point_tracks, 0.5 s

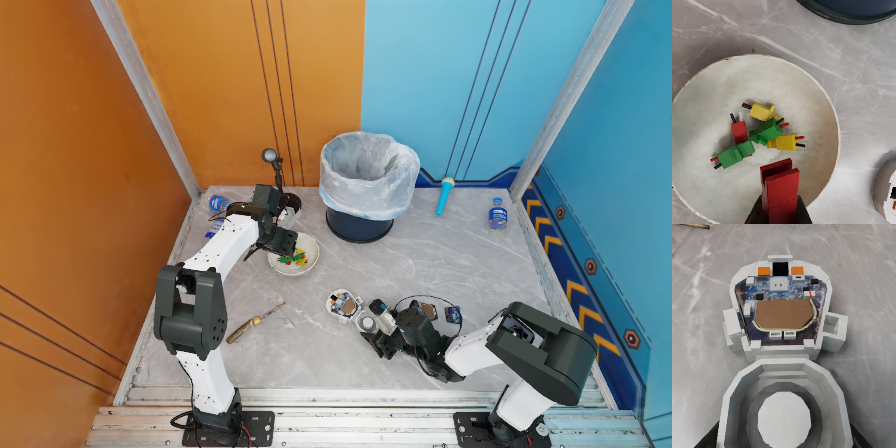R 96 273 898, -61 -5 79, 66 -59 47, 62. L -128 68 938, 30 33 89, 90 23 -38, 15. Camera 882, -1 -63 -77
0: (406.8, 340.8, 0.804)
1: (362.4, 337.8, 0.879)
2: (380.9, 315.3, 0.918)
10: (269.6, 235.4, 0.831)
11: (295.3, 250.0, 0.931)
12: (284.7, 246.9, 0.945)

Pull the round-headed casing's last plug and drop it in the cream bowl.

0: (410.6, 332.8, 0.763)
1: (368.2, 325.6, 0.847)
2: (376.9, 312.7, 0.865)
10: (264.6, 229.8, 0.842)
11: (294.7, 244.6, 0.939)
12: (277.0, 239.0, 0.962)
